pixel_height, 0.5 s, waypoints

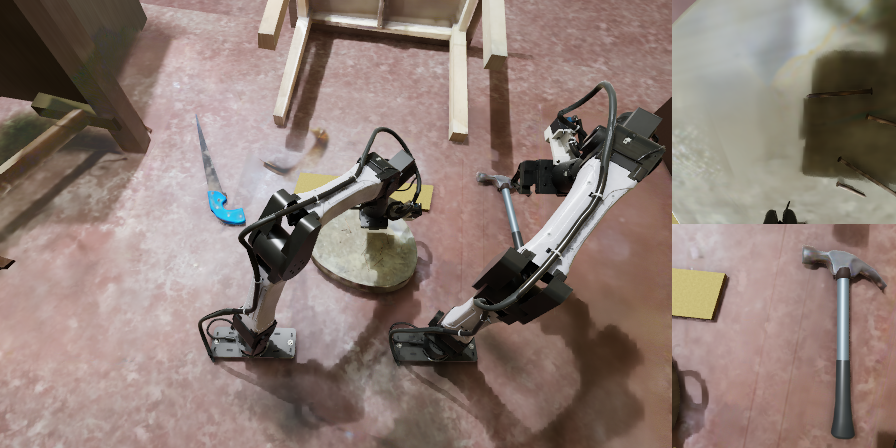R 438 605 437, 0 87 49, 100 1 0, 92. L 112 811 456, 5 99 12, -2 12 -99, 1. Camera 915, 2 88 48, 100 -2 0

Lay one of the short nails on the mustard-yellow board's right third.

R537183310500500500500 L390195089516423483499
